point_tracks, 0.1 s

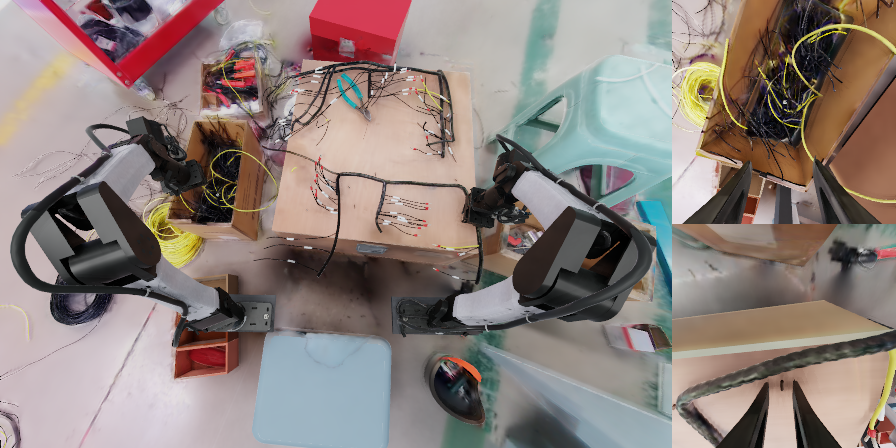R 379 -22 734, -1 28 96, -23 93 -27, 20. L -415 -116 742, -7 9 99, 93 -35 10, 54. Camera 1011, 0 -28 -96
0: (490.0, 201.7, 0.619)
1: (466.2, 210.2, 0.740)
2: (464.9, 223.0, 0.729)
10: (172.0, 172.7, 0.622)
11: (207.7, 180.7, 0.745)
12: (182.8, 189.0, 0.738)

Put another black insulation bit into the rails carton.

0: (489.6, 201.8, 0.621)
1: (465.9, 211.5, 0.741)
2: (464.8, 222.5, 0.731)
10: (172.0, 172.7, 0.622)
11: (207.9, 180.6, 0.745)
12: (182.6, 189.0, 0.738)
